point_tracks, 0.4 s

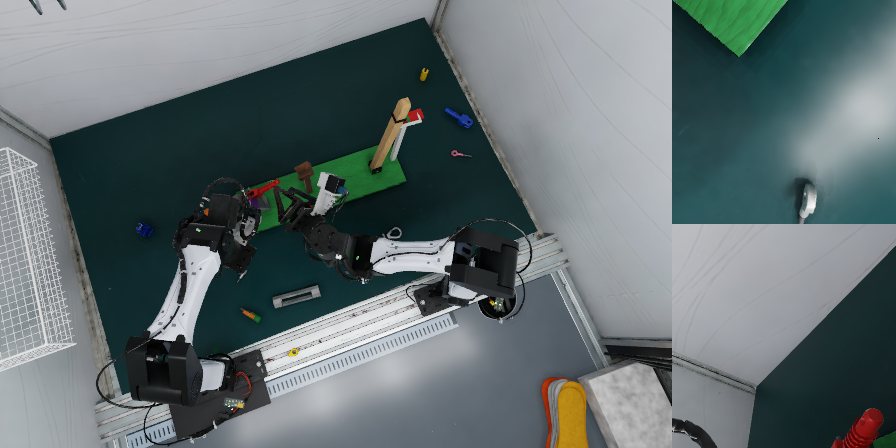R -110 -70 924, -61 -73 30, 47 -4 88, 52. L -235 77 1026, 3 20 98, 88 45 -11, 30. Camera 1093, 0 -25 -97
0: (318.5, 232.8, 0.888)
1: (275.9, 191.6, 0.892)
2: (294.9, 192.6, 0.955)
10: (225.0, 248.8, 0.908)
11: (247.9, 260.5, 1.023)
12: (230.2, 250.9, 1.029)

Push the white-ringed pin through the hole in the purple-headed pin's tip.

0: (319.7, 231.9, 0.895)
1: (278.2, 190.7, 0.903)
2: (297.7, 191.8, 0.964)
10: (231.0, 253.8, 0.921)
11: (247.7, 272.0, 1.031)
12: (231.3, 260.8, 1.037)
